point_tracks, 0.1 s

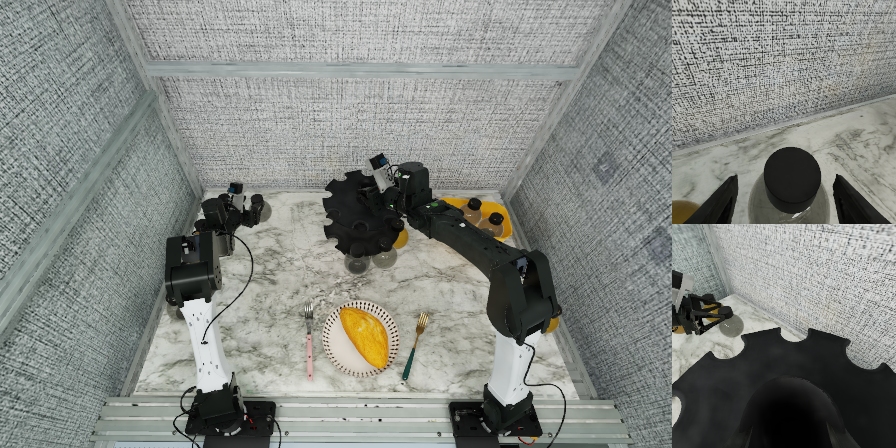R 82 -96 900, -61 -30 74, 76 -50 43, 38. L -277 -74 1075, 37 -57 74, 93 28 -24, 68. Camera 888, 0 -63 -77
0: (397.6, 199.8, 0.812)
1: (357.8, 194.1, 0.888)
2: (372.6, 184.8, 0.913)
10: (230.8, 222.0, 0.987)
11: (264.1, 205.2, 1.064)
12: (241.3, 198.2, 1.086)

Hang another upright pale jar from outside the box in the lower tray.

0: (397.6, 199.7, 0.812)
1: (358.6, 193.7, 0.889)
2: (371.9, 185.3, 0.911)
10: (233.8, 220.4, 0.995)
11: (266.4, 203.3, 1.073)
12: (243.3, 196.2, 1.092)
